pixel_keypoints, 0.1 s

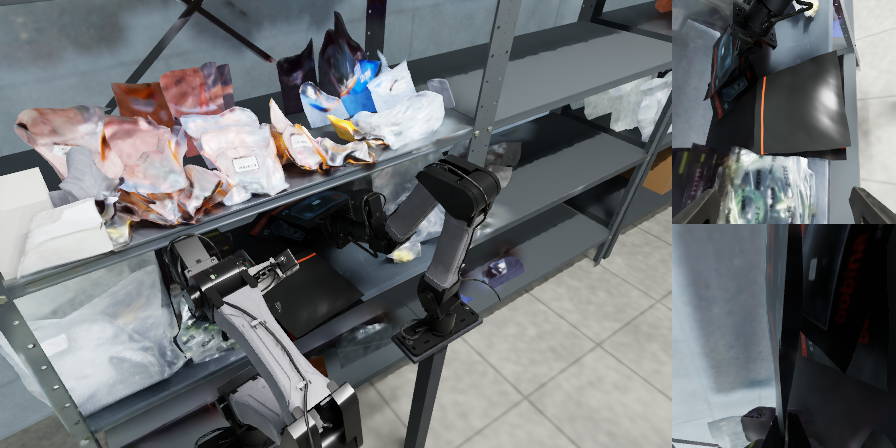R -42 -7 1227, -69 -15 71, 26 86 44, 4. L -136 117 880, 31 0 95, 54 82 -18, 84. Camera 856, 0 -79 -61

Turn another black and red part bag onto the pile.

R517515484488501497491507494 L394607500443631499413556501
